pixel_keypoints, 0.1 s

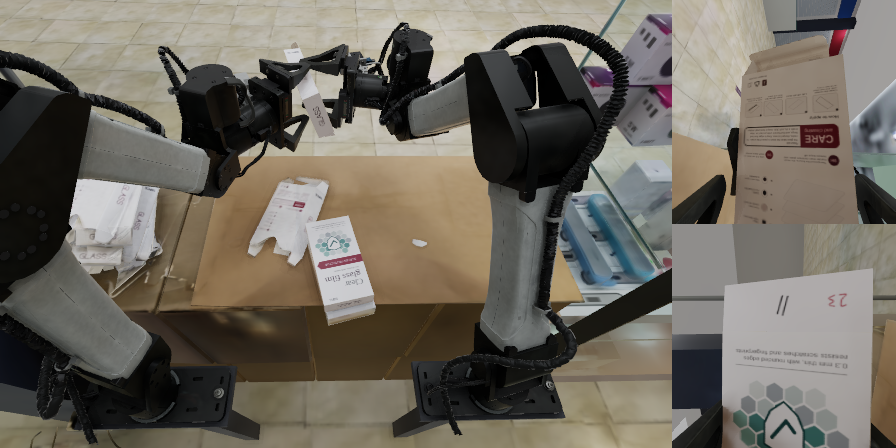R -51 -251 606, -98 -15 9, -1 60 80, 77. L -58 -223 582, 62 -59 52, 8 -61 -79, 93. Camera 555, 2 -58 -82

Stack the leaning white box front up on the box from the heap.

R538304500470256504473326497 L397347509444251512448344516
